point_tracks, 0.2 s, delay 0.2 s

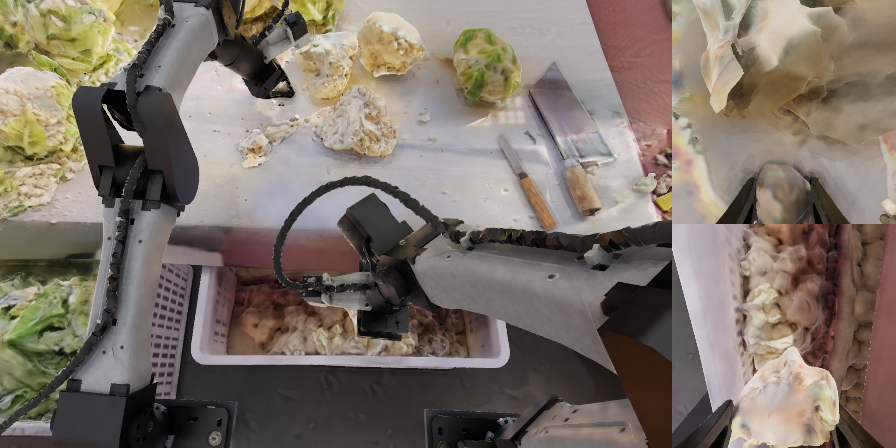R 52 130 592, -18 41 89, 6 -90 43, 68. L -100 -268 736, 51 11 86, 47 80 -38, 39. Camera 570, 0 -42 -91
0: (393.6, 287.4, 0.484)
1: (368.9, 336.9, 0.573)
2: (370.1, 280.3, 0.611)
10: (239.7, 55.3, 0.633)
11: (291.1, 95.7, 0.724)
12: (278.2, 75.6, 0.747)

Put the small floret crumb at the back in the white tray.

0: (386.0, 298.0, 0.541)
1: (362.9, 336.7, 0.634)
2: (363.9, 287.4, 0.666)
10: (239.9, 56.7, 0.634)
11: (290.6, 96.0, 0.727)
12: (278.9, 77.6, 0.747)
